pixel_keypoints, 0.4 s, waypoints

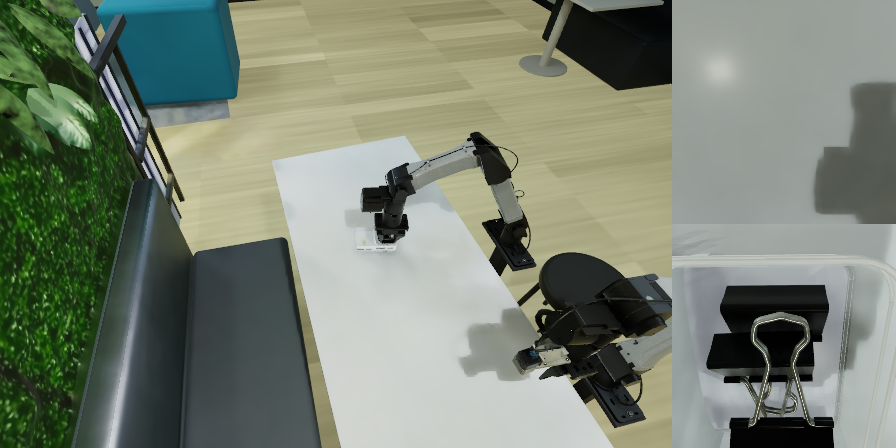R 168 49 1210, -2 67 74, 100 3 0, 42. L 420 299 769, -28 71 65, -28 -71 65, 26. Camera 979, -1 -67 -74

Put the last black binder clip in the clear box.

R553487504538525504560526504 L743673500696702498709731503
